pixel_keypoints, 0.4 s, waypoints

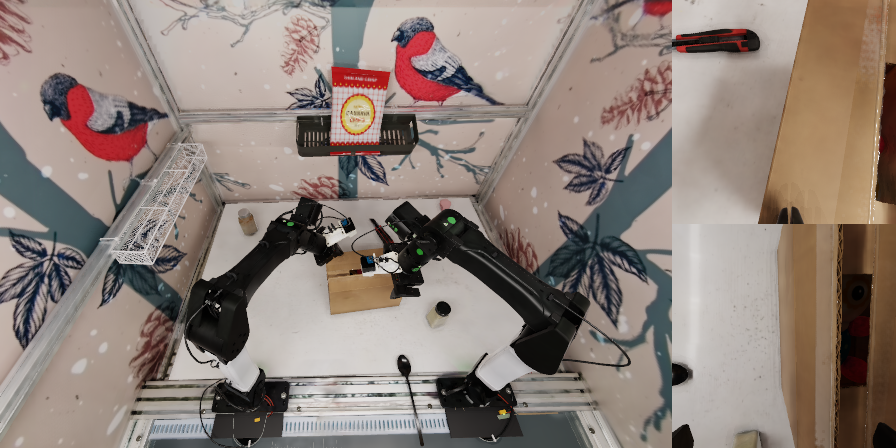R 143 143 712, -30 57 76, -11 -82 57, 92. L 11 88 825, 63 32 71, 33 72 -61, 0. Camera 874, -1 -64 -77

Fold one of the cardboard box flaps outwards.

R571560503555624499546564503 L478534521506554518503546518
